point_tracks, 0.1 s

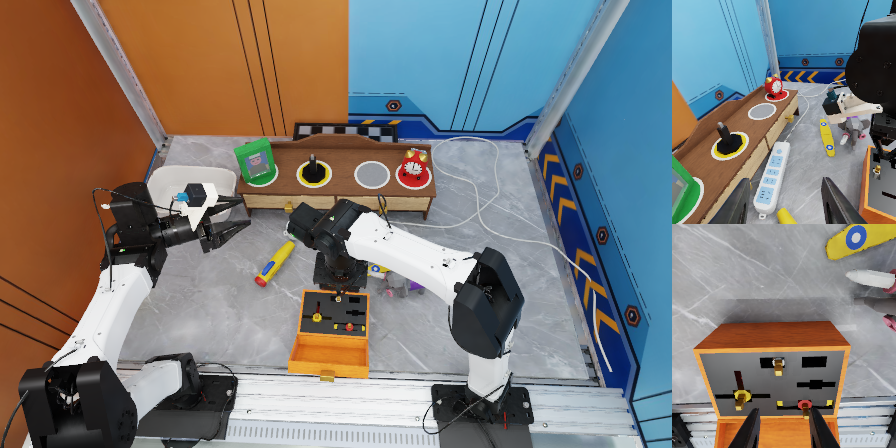R 11 132 826, 2 54 84, 99 7 -7, 33. L -186 -23 769, 90 -28 33, 40 84 -36, 50. Camera 905, -2 -54 -84
0: (340.3, 260.7, 0.725)
1: (328.5, 286.0, 0.828)
2: (353.8, 288.1, 0.824)
10: (177.3, 229.8, 0.729)
11: (246.4, 227.2, 0.756)
12: (235.3, 197.6, 0.782)

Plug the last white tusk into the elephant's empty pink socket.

0: (337.6, 261.8, 0.734)
1: (326.7, 287.1, 0.837)
2: (351.2, 288.8, 0.833)
10: (179.1, 233.5, 0.734)
11: (247.7, 232.6, 0.756)
12: (237.9, 202.9, 0.785)
